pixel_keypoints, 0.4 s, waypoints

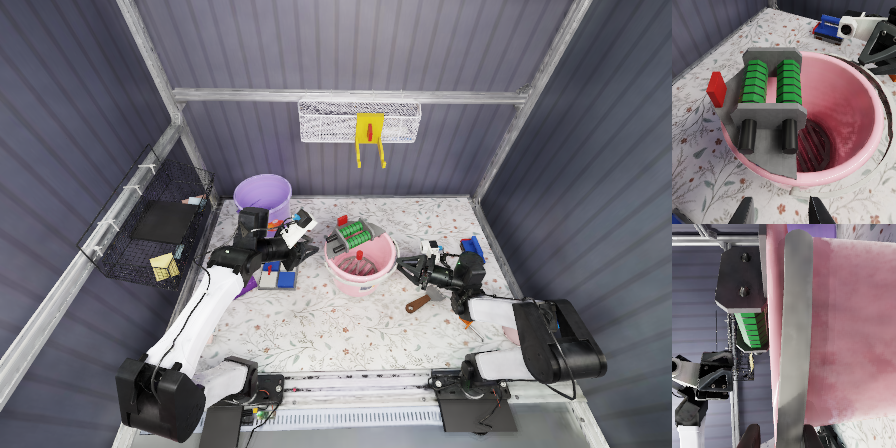R 190 118 811, -91 -27 31, 6 67 74, 23. L -66 58 739, 74 -3 68, 52 67 -53, 31. Camera 878, 1 -64 -76

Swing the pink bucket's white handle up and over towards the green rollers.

R605567483563543490562553482 L435541499480547493470524501
